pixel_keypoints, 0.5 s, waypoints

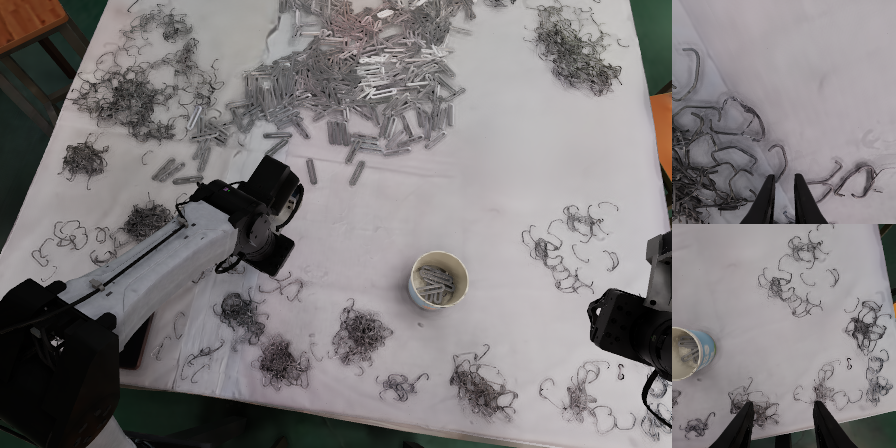R 349 115 540, 12 -3 99, 94 32 -10, 45. L -120 55 755, 2 28 96, 86 48 -16, 16. Camera 761, 1 -35 -93

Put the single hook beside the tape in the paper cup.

R839680500752625499800649500 L422525533440560527427547525
